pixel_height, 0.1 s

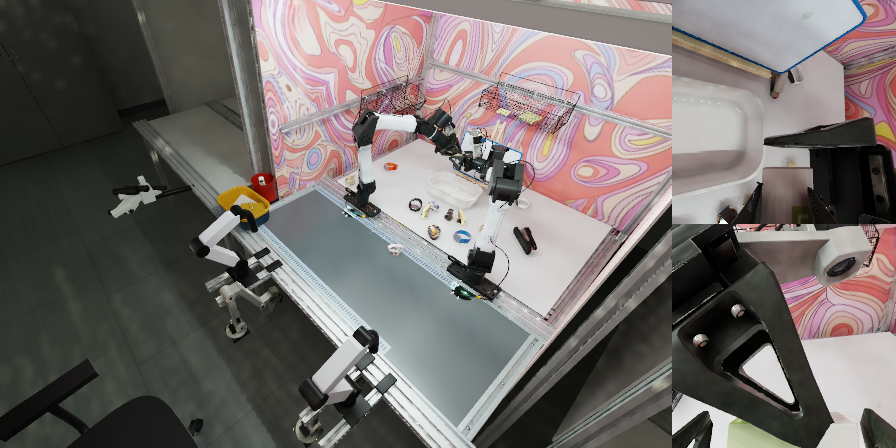R 546 786 1316, -61 9 78, 79 10 61, 87. L 547 779 1326, 81 58 -3, 49 -71 -51, 24. Camera 1037, 0 67 74, 100 0 0

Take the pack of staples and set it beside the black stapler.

R459154256502503499500 L458153258500500500494
